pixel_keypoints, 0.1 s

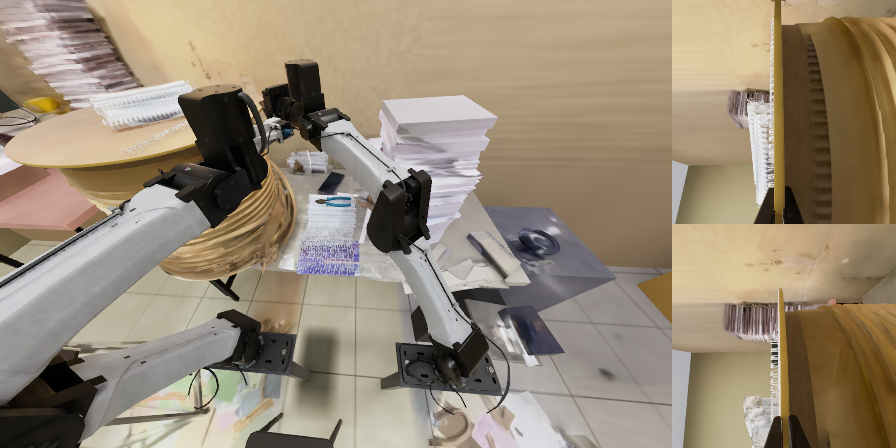R -196 -324 520, -76 -46 47, 3 68 73, 5. L -234 -196 403, -54 -60 59, 3 69 73, 5. Camera 566, -3 -67 -74

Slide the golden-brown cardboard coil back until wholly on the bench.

R461334511431315513432326501 L406396509393371498389357510
